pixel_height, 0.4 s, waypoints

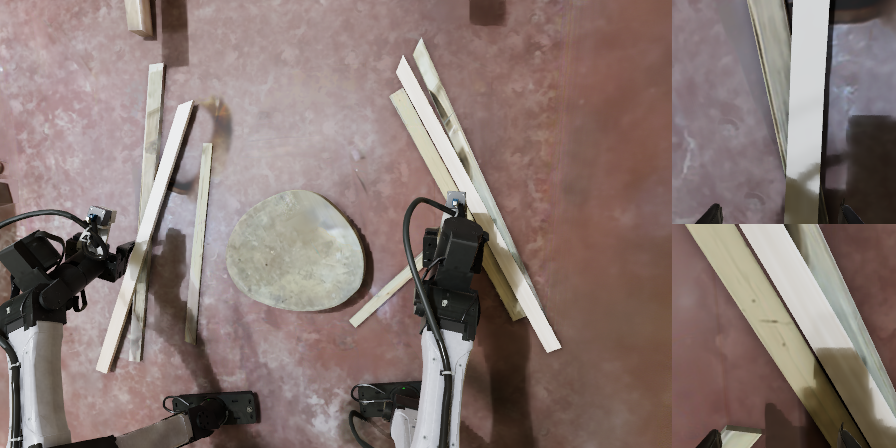R 113 816 -57, 20 90 38, 98 -19 -7, 55. L -581 793 -81, -4 93 36, 93 17 -32, 55. Camera 903, -14 99 -5, 99 14 0

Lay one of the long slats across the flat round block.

R484204114497449478501 L113242116501501500501
